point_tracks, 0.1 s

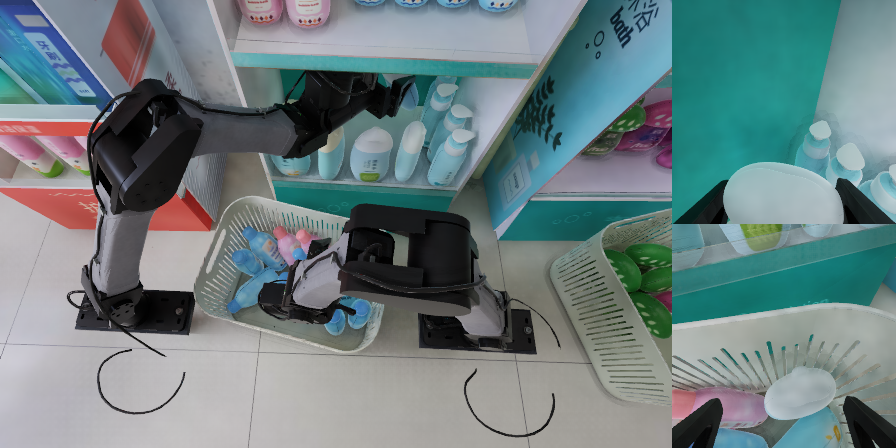R 27 56 764, 31 -47 83, 92 37 -14, 91. L 111 -289 689, 71 -59 38, 70 62 -35, 74. Camera 905, 0 -39 -92
0: (330.6, 285.5, 0.665)
1: (324.8, 240.8, 0.772)
2: (373.6, 260.7, 0.757)
10: (350.1, 100.5, 0.643)
11: (413.6, 83.5, 0.673)
12: (376.0, 60.2, 0.706)

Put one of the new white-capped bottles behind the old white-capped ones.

0: (334.1, 285.8, 0.667)
1: (329.8, 241.5, 0.775)
2: (378.6, 262.4, 0.756)
10: (348.4, 98.2, 0.673)
11: (402.5, 94.2, 0.723)
12: (385.0, 78.4, 0.743)
